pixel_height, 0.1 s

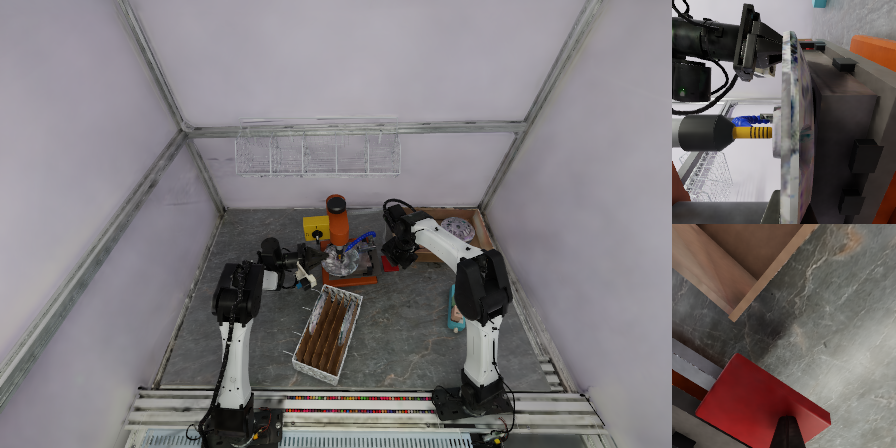R 186 803 521, -6 99 12, 65 13 -75, 0. L -53 783 541, 99 1 14, -1 100 1, 6. Camera 882, -1 75 66, 100 2 0

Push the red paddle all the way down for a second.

R393268049496500498500 L325256099500500500494
